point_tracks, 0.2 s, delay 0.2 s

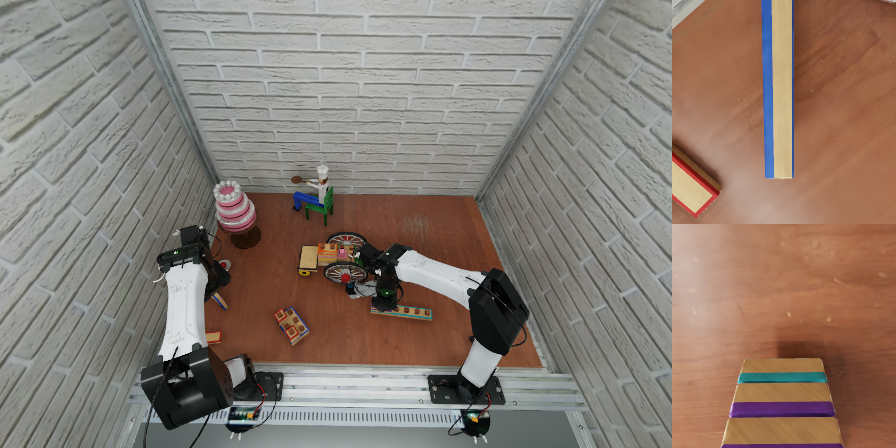R 143 250 857, 1 67 75, 14 -74 66, 31. L -348 185 776, -22 47 85, 64 -59 49, 40. Camera 889, 1 -62 -79
0: (386.7, 284.8, 0.768)
1: (381.6, 311.8, 0.840)
2: (382.1, 296.5, 0.874)
10: (204.5, 276.1, 0.674)
11: (221.7, 282.0, 0.791)
12: (203.3, 297.0, 0.761)

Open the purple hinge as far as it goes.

0: (398.5, 270.1, 0.782)
1: (391.5, 293.3, 0.865)
2: (390.4, 287.6, 0.878)
10: (204.7, 276.1, 0.673)
11: (221.7, 282.0, 0.791)
12: (203.4, 296.9, 0.761)
